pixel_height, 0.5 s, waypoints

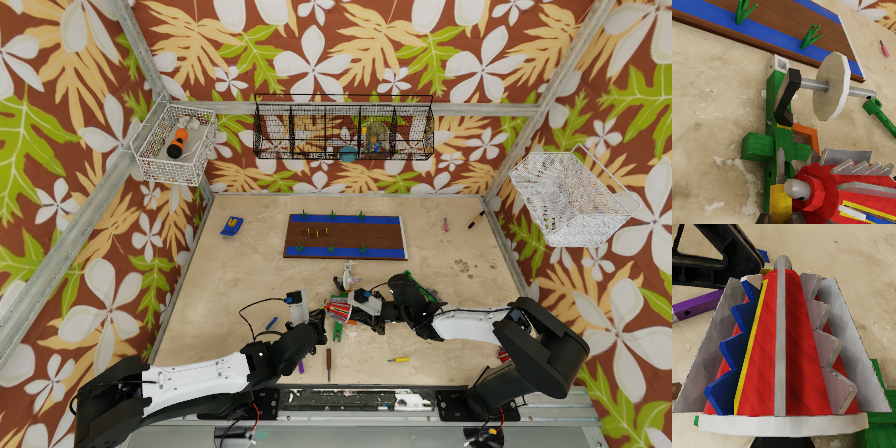R 55 805 320, -86 50 13, 16 2 99, 13. L -36 773 312, 41 44 80, 85 -51 -15, 10. Camera 874, 1 78 63, 100 -1 0

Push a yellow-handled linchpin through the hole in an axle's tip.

R353313070502502499487 L317327105500500500490
